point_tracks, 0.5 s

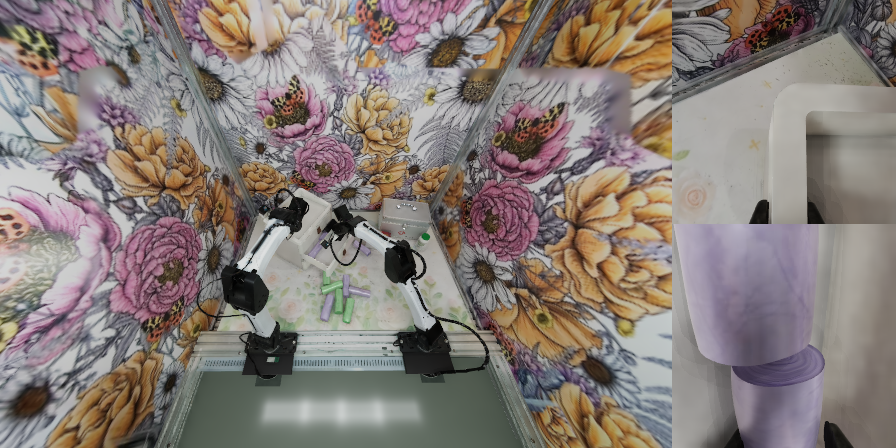R -49 48 995, -60 23 76, -63 -72 -28, 42. L -260 23 820, -60 11 80, 50 -72 48, 17. Camera 901, 1 -65 -76
0: (340.9, 228.3, 0.903)
1: (330.6, 237.2, 1.003)
2: (323.0, 229.0, 0.986)
10: (287.0, 226.5, 0.724)
11: (279.1, 226.1, 0.829)
12: (273.5, 232.4, 0.811)

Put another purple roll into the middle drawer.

0: (348.6, 223.2, 0.814)
1: (338.3, 235.0, 0.917)
2: (328.3, 224.6, 0.899)
10: (287.0, 226.5, 0.725)
11: (278.1, 227.2, 0.825)
12: (274.6, 231.1, 0.815)
